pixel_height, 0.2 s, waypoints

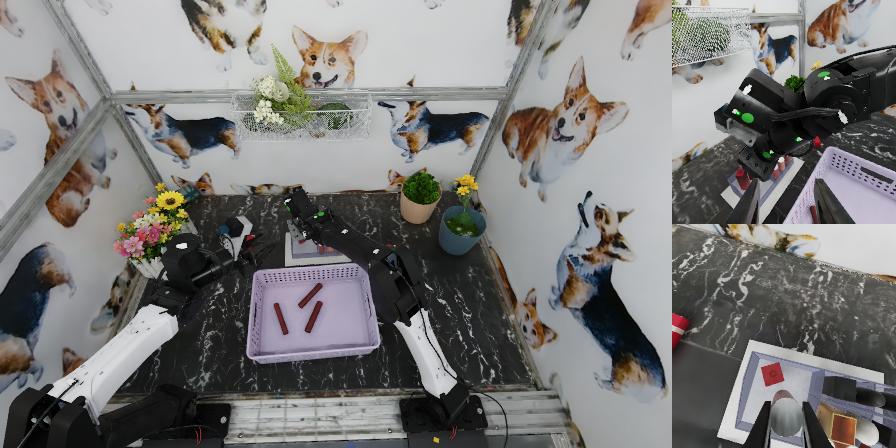R -98 768 630, -22 74 63, 94 -1 34, 21. L -162 595 448, 75 11 65, 65 6 -76, 38. Camera 889, 0 77 64, 100 0 0

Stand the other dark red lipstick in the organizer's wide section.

R305228109501500500489 L267239294500500500501
